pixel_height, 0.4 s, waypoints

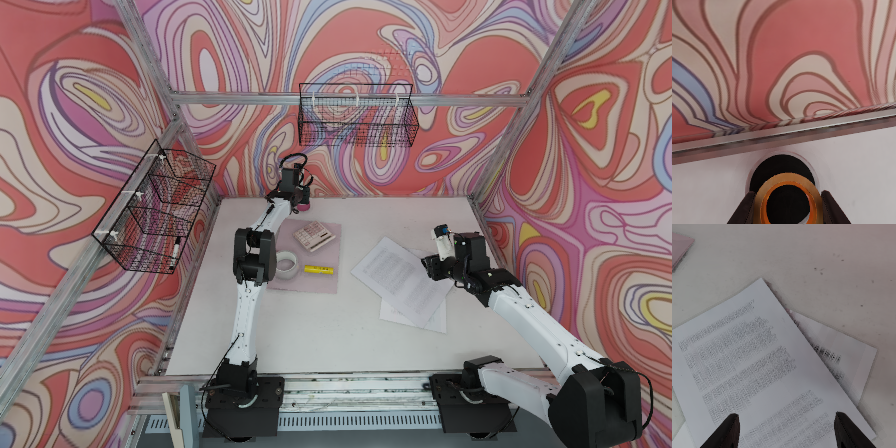R 300 708 439, -18 71 68, 97 0 26, 56. L -132 771 791, 12 61 78, 99 -1 -15, 37. Camera 873, 1 78 63, 100 -1 0

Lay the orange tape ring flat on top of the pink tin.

R432259165500500500499 L302194084496499501496
